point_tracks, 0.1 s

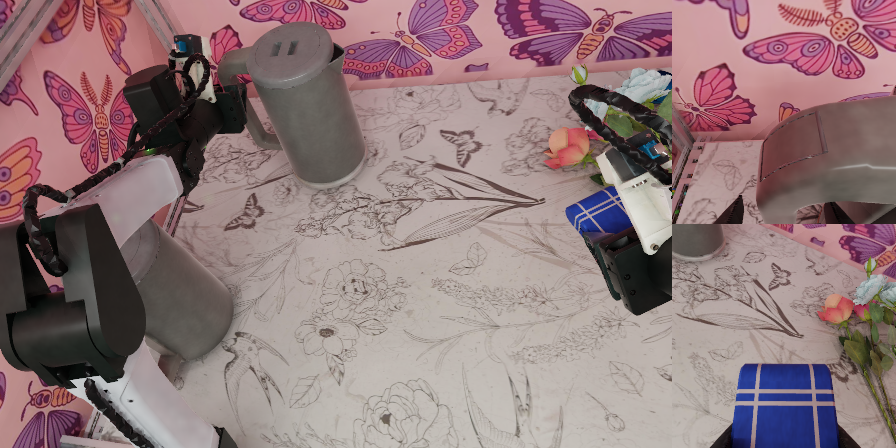R 281 5 496, -7 -29 95, 89 -46 -7, 52. L -171 -216 801, 25 -62 74, 96 3 -29, 45. Camera 700, -23 -52 -82
0: (711.2, 276.1, 0.382)
1: (583.1, 245.4, 0.499)
2: (649.4, 212.8, 0.494)
10: (195.9, 125.4, 0.712)
11: (248.2, 89.1, 0.791)
12: (212.4, 90.9, 0.810)

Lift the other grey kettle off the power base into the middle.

0: (711.7, 276.2, 0.382)
1: (602.3, 236.1, 0.497)
2: (630.5, 222.3, 0.495)
10: (202.4, 125.1, 0.730)
11: (252.3, 90.7, 0.811)
12: (217.9, 93.0, 0.830)
